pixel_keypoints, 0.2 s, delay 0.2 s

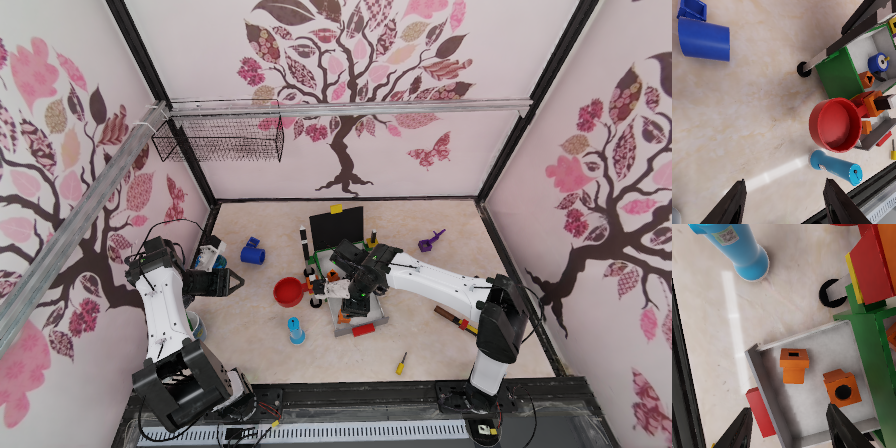R 32 227 793, -28 63 72, 5 -74 67, 56. L -280 157 763, 46 19 87, 89 -9 -45, 54. Camera 888, -1 -64 -77

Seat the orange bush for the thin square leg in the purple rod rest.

R524595515509639524511605513 L356587500405587503387587498
